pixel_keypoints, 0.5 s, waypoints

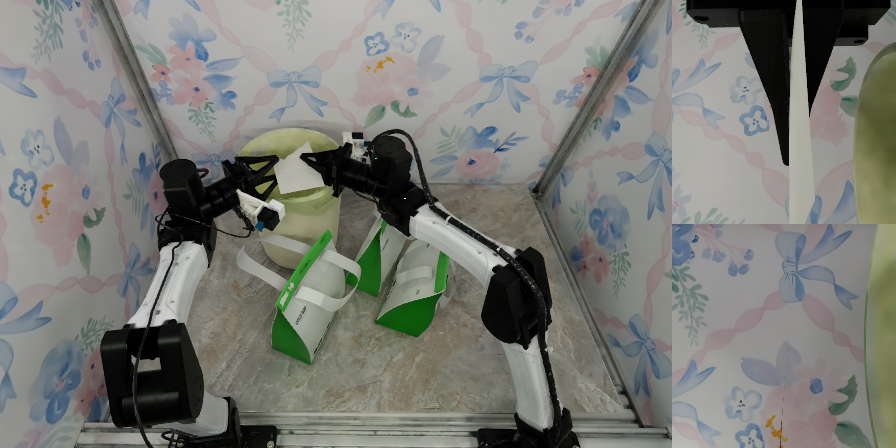R -61 -137 791, -91 -35 23, -3 61 79, 0. L -126 -108 760, 78 -49 39, -3 59 81, 45. Camera 899, 0 -64 -77

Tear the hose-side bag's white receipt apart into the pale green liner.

R524430498471398500471405494 L388460504443436506440399500
